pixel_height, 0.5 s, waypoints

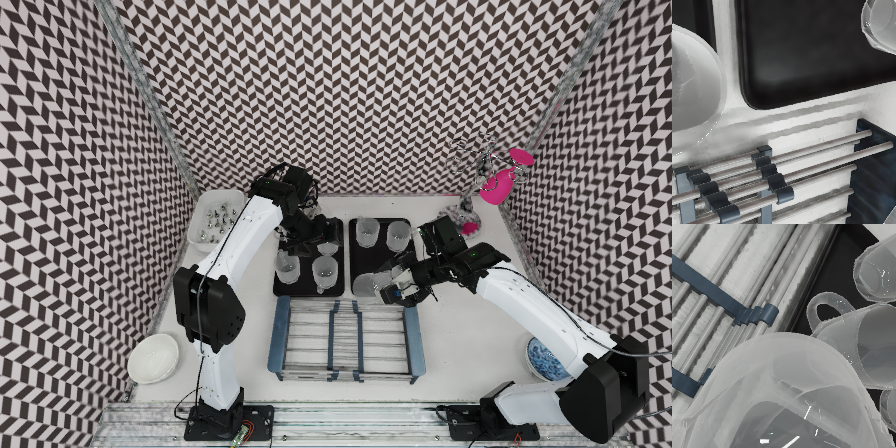R 112 679 366, -69 71 13, -41 -53 74, 67. L -34 674 470, 50 86 3, 87 -50 0, 91. Camera 887, 0 78 63, 100 0 0

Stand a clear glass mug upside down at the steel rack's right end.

R389302192475497457458 L317254197535515540501
